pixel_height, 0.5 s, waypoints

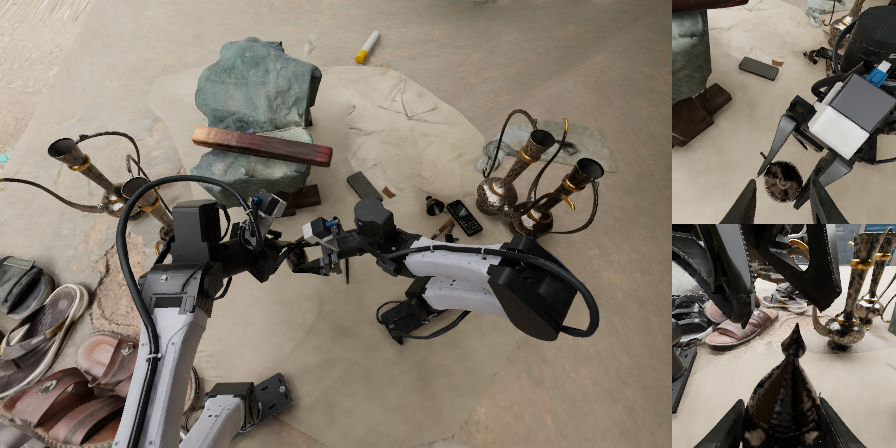R -85 652 272, -97 15 -20, -20 1 98, 49. L -101 572 272, 59 61 53, 75 -16 -65, 36. Camera 823, 0 88 48, 100 0 0

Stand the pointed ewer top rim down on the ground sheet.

R296257172500500500456 L290245228495499499499
